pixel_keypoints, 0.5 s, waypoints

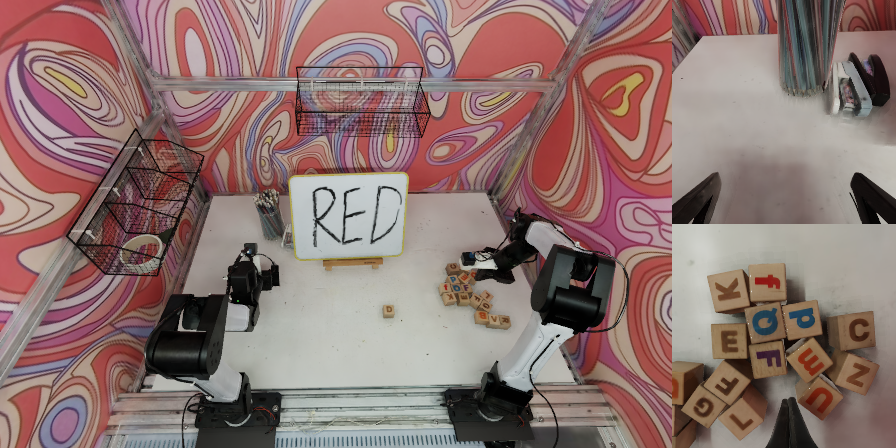R 431 163 928, -34 59 73, 2 -77 63, 2. L -243 129 955, -8 -39 92, 100 -2 8, 94. Camera 882, 0 -64 -77

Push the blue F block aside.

R671554508642587509641582503 L416596500
